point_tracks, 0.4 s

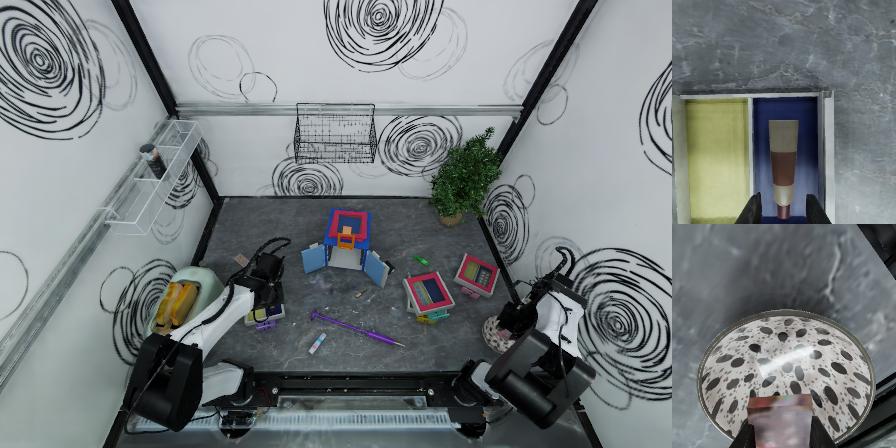R 489 308 789, 2 60 80, 71 56 -44, 32. L -214 231 877, -10 35 93, 97 -19 18, 25. Camera 888, 1 -64 -77
0: (529.1, 317.3, 0.693)
1: (497.7, 324.8, 0.800)
2: (515.3, 337.9, 0.778)
10: (263.6, 291.8, 0.765)
11: (276.1, 294.7, 0.881)
12: (262.0, 298.0, 0.873)

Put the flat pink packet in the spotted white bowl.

0: (531.4, 316.8, 0.690)
1: (501.5, 323.9, 0.798)
2: (517.7, 336.0, 0.777)
10: (263.6, 291.9, 0.765)
11: (276.1, 294.7, 0.881)
12: (262.0, 298.0, 0.873)
